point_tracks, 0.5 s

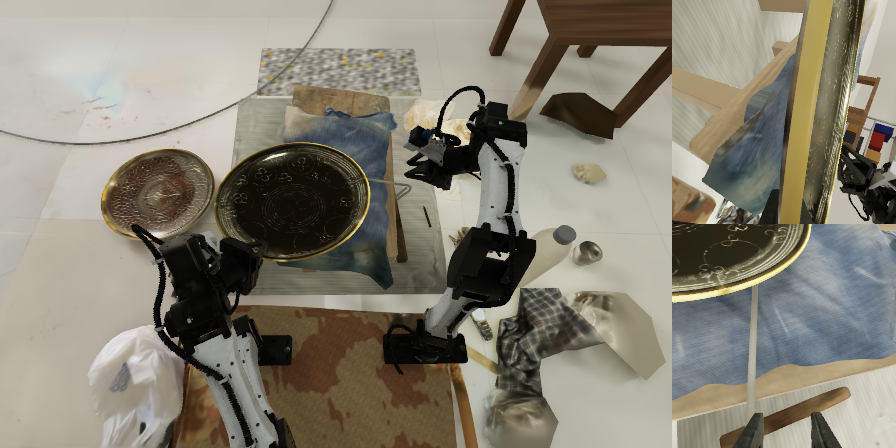R 170 -126 844, -73 4 68, 27 -90 34, 28. L -149 45 747, 42 -42 81, 17 -84 -52, 6. Camera 1016, 1 -46 -89
0: (461.9, 160.1, 0.761)
1: (409.0, 177.6, 0.835)
2: (413.2, 159.7, 0.852)
10: (221.9, 278.5, 0.650)
11: (262.1, 241.4, 0.740)
12: (261.2, 251.7, 0.754)

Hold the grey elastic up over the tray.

0: (455.9, 163.8, 0.767)
1: (402.3, 183.5, 0.831)
2: (405.5, 166.1, 0.852)
10: (220.9, 275.0, 0.631)
11: (263.8, 233.8, 0.713)
12: (263.0, 241.2, 0.726)
